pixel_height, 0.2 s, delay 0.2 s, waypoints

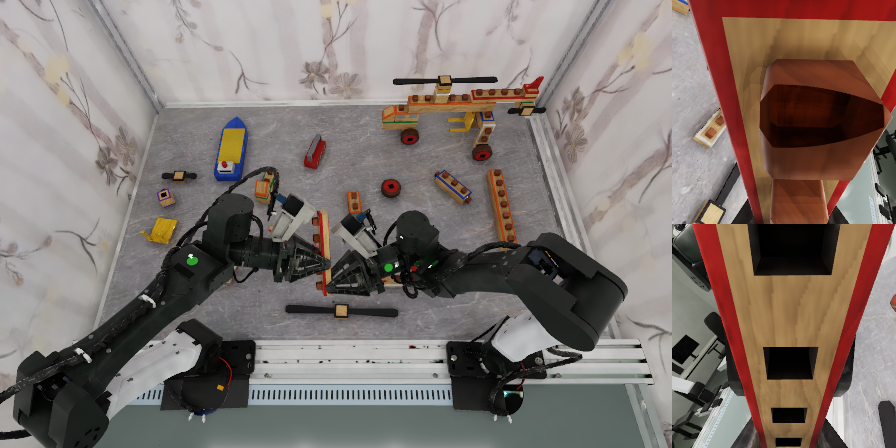R -27 700 240, -93 6 -36, -22 68 70, 31. L -40 663 272, 95 31 -1, 21 -69 -69, 31. Camera 879, -2 88 47, 100 2 0

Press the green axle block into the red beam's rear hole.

R330284179501500501518 L322260215501499501469
